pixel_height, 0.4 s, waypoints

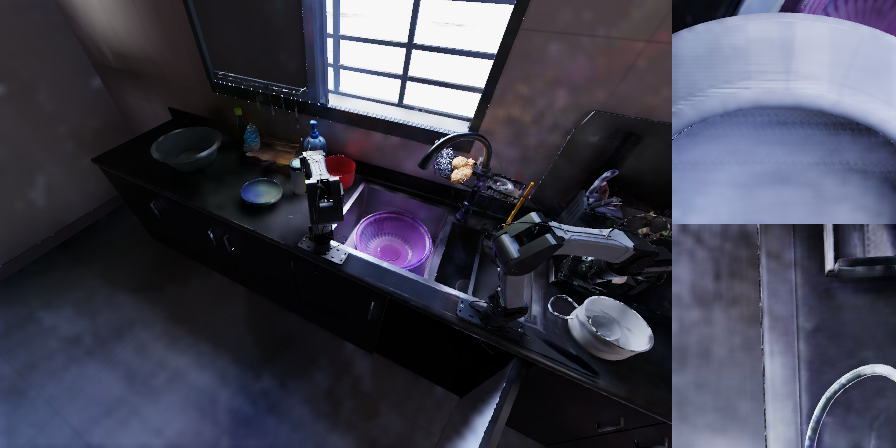R 696 711 451, 16 91 39, 87 6 -49, 44. L -11 750 820, 41 90 12, 90 -42 9, 83. Camera 1068, 0 73 69, 100 1 0

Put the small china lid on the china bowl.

R523243403546457490499 L364203369501506442493
